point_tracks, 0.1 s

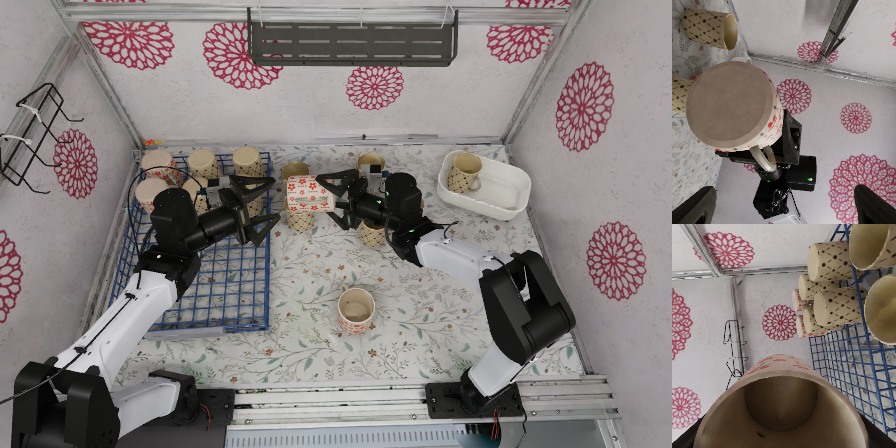R -23 -68 840, -87 -33 36, 9 62 78, 81. L -127 -46 760, 81 -41 42, 1 -70 -71, 91. Camera 913, 1 -52 -85
0: (375.7, 209.9, 0.797)
1: (322.5, 176.0, 0.801)
2: (327.9, 207.7, 0.880)
10: (213.7, 226.0, 0.710)
11: (268.0, 178.4, 0.721)
12: (274.2, 220.6, 0.800)

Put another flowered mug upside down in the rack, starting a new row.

0: (377.8, 206.5, 0.779)
1: (324.7, 176.1, 0.785)
2: (325.6, 194.0, 0.835)
10: (216.2, 227.7, 0.719)
11: (269.8, 180.7, 0.734)
12: (275.7, 224.2, 0.810)
